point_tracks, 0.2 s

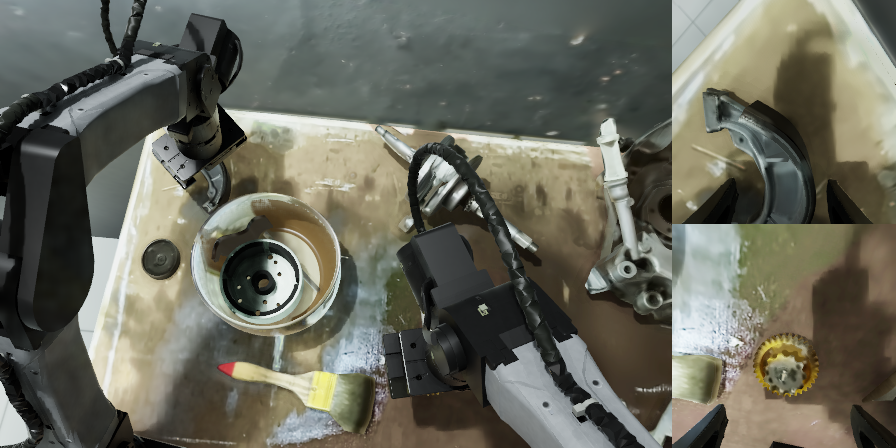R 118 163 611, 1 36 93, 99 -12 4, 88. L -186 -87 755, -15 22 96, 73 -64 26, 63. Camera 700, 0 -36 -93
0: (460.7, 351.9, 0.499)
1: (392.0, 372.2, 0.609)
2: (484.7, 359.8, 0.614)
10: (196.1, 128.9, 0.639)
11: (227.9, 144.9, 0.765)
12: (181.6, 180.4, 0.744)

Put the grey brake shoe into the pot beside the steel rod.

0: (460.7, 351.9, 0.499)
1: (391.9, 372.2, 0.609)
2: (484.7, 359.8, 0.614)
10: (195.3, 133.1, 0.644)
11: (226.1, 148.7, 0.769)
12: (182.9, 182.0, 0.750)
